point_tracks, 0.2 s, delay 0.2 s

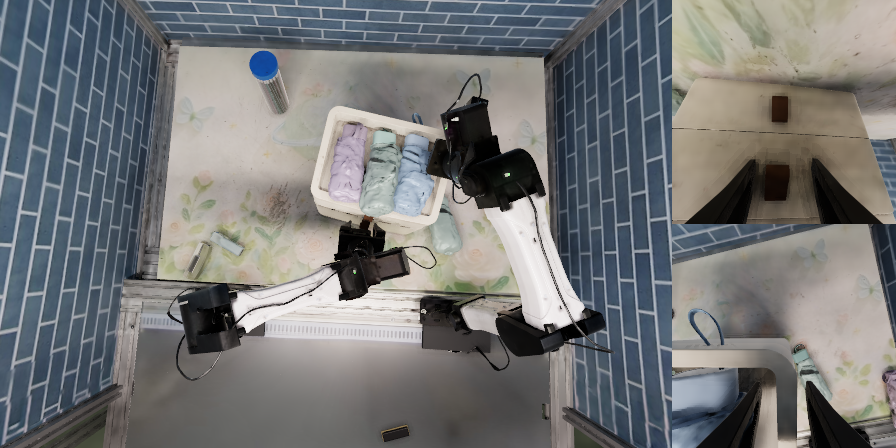R 232 -139 684, 8 -32 94, 97 24 1, 44. L 65 7 807, 11 -55 83, -99 -12 5, 56. Camera 926, -1 -11 -99
0: (463.5, 166.2, 0.571)
1: (432.0, 153.6, 0.684)
2: (461.5, 161.1, 0.684)
10: (360.0, 257.6, 0.707)
11: (347.0, 225.1, 0.809)
12: (377.7, 228.7, 0.805)

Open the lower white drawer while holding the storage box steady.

0: (463.4, 166.4, 0.572)
1: (433.1, 154.0, 0.685)
2: (460.1, 160.9, 0.685)
10: (360.5, 257.5, 0.703)
11: (349.4, 224.9, 0.805)
12: (378.2, 228.2, 0.800)
